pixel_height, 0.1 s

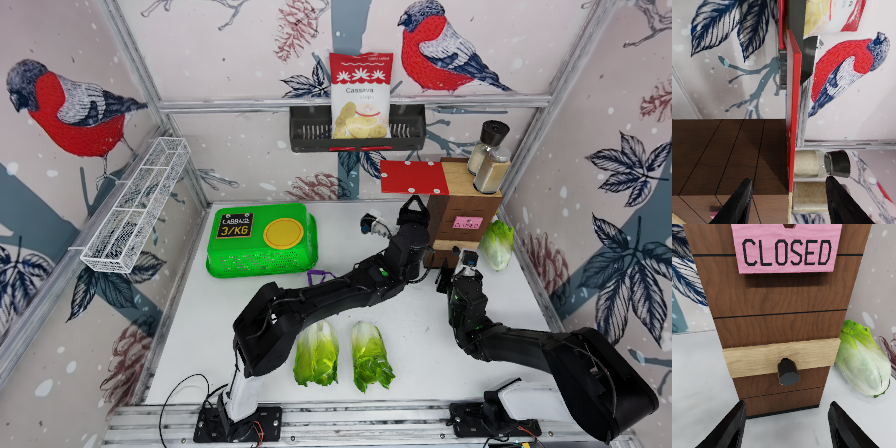R 332 735 486, 25 17 95, 97 0 -25, 61. L 184 552 531, 25 0 97, 0 -100 0, 51. Camera 884, -1 75 66, 100 1 0

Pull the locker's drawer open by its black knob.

R457264149500499500498 L413208332500500500501
